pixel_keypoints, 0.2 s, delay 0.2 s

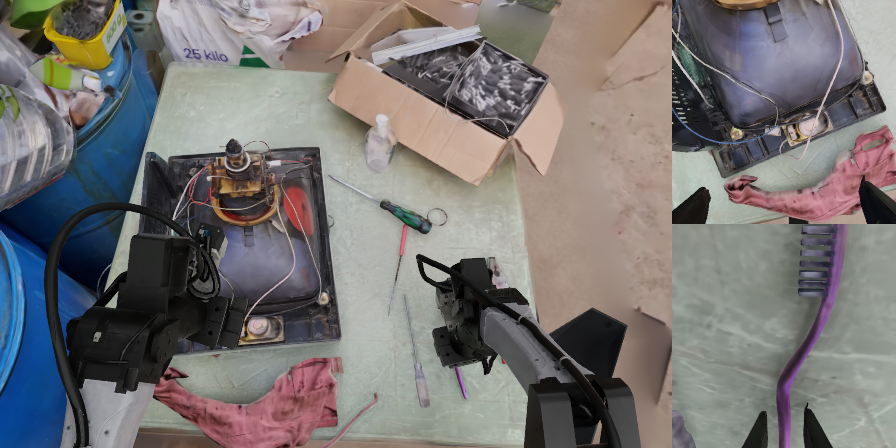R 218 241 910, -1 49 87, 97 -19 12, 20. L -182 113 711, 10 1 99, 96 26 -10, 91. Camera 931, 1 -47 -88

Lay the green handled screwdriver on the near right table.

R638661472608695475633686476 L339639500
